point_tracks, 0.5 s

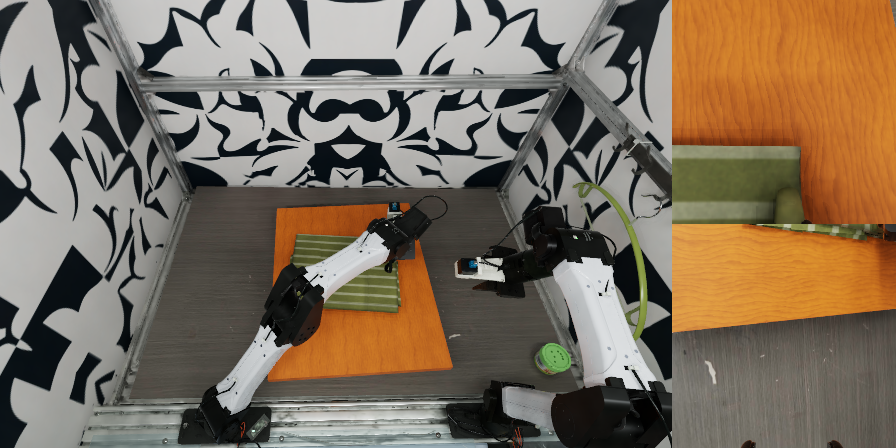R 317 125 760, -38 35 86, 3 -92 39, 33. L 160 65 946, 14 8 99, 99 -1 -14, 12. Camera 897, 1 -62 -78
0: (523.2, 267.2, 0.657)
1: (479.0, 291.7, 0.750)
2: (476.0, 268.6, 0.770)
10: (394.9, 246.4, 0.827)
11: (399.3, 247.3, 0.943)
12: (387.8, 247.3, 0.948)

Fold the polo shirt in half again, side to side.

0: (523.2, 267.1, 0.657)
1: (479.0, 291.9, 0.749)
2: (475.9, 268.2, 0.770)
10: (381.7, 229.2, 0.781)
11: (389.0, 234.4, 0.895)
12: (381.4, 234.9, 0.899)
